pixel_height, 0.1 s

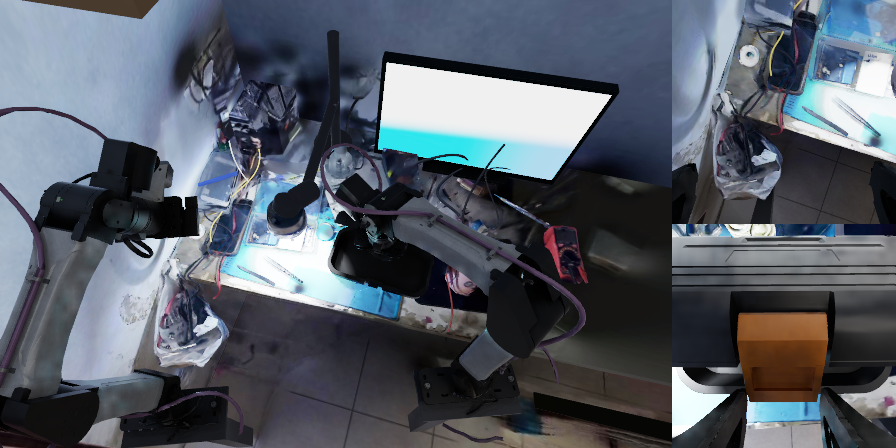R 89 769 425, 11 94 31, 95 -1 -31, 38. L -315 617 390, -2 88 48, 100 -2 8, 90. Camera 937, -1 85 53, 100 2 0

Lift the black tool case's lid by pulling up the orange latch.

R383239171505502498497
